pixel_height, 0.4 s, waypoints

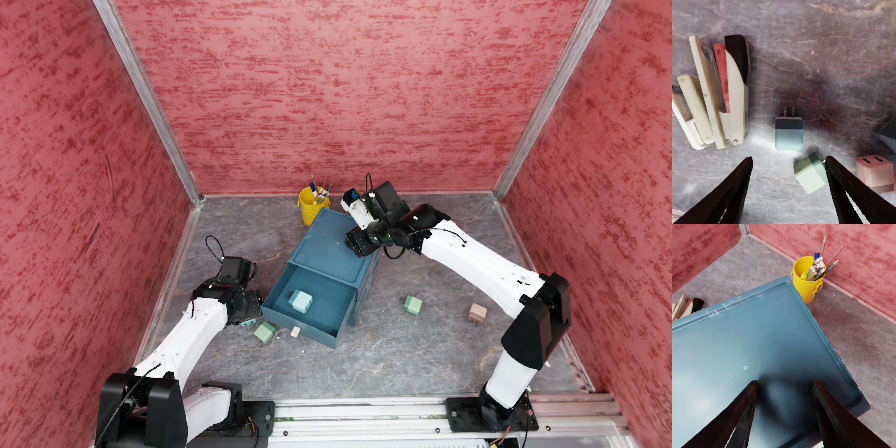R 52 645 502, -41 77 49, 76 -1 65, 54. L -252 805 374, -12 94 33, 93 -1 35, 71. Camera 880, 0 76 65, 100 0 0

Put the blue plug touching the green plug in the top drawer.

R360244207492501494501 L245314044499500500501
